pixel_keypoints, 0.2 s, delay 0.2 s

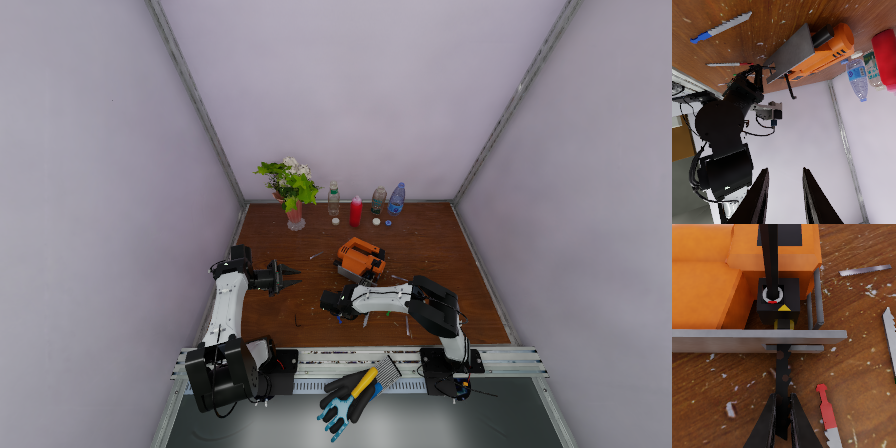R 103 276 880, 32 2 95, 87 38 -30, 11. L -128 175 739, 85 7 53, -19 -89 42, 26. Camera 895, 1 -63 -78

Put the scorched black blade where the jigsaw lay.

R514633471521615472525619476 L425582500461567503462591497
